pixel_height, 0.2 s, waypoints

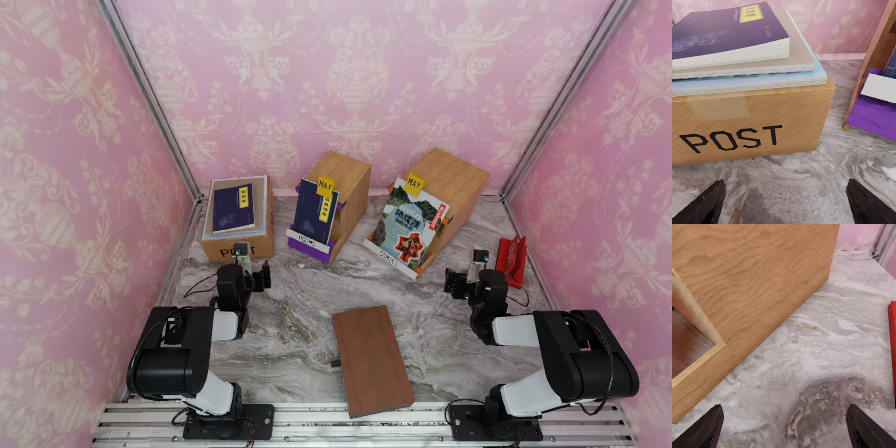R 370 818 489, 4 46 89, 100 4 -7, 83. L -246 801 508, -2 40 92, 100 2 1, 86. Camera 885, 0 77 63, 100 0 0

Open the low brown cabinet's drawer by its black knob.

R460269084509483511491 L260274073486515509493
